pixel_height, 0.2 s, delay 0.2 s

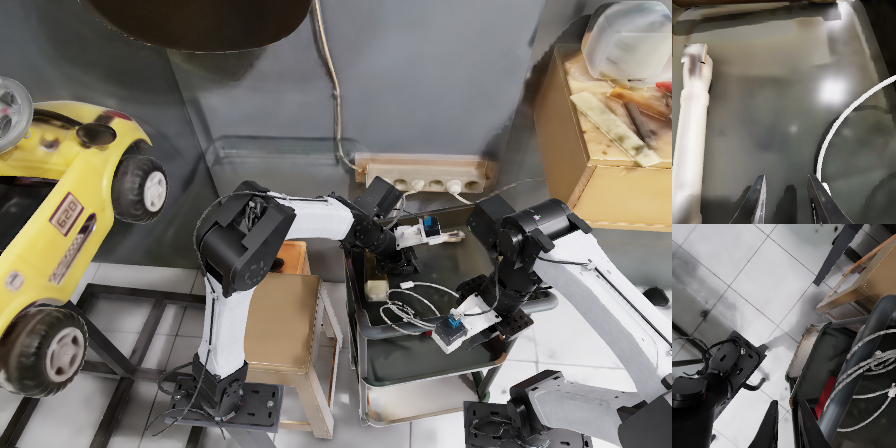R 165 706 310, -33 92 -22, -55 0 83, 17. L 111 850 545, 63 78 0, 2 -1 -100, 32. Camera 887, -5 79 61, 100 6 0

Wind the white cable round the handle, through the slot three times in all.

R470342182498500499501 L405259058499501500499
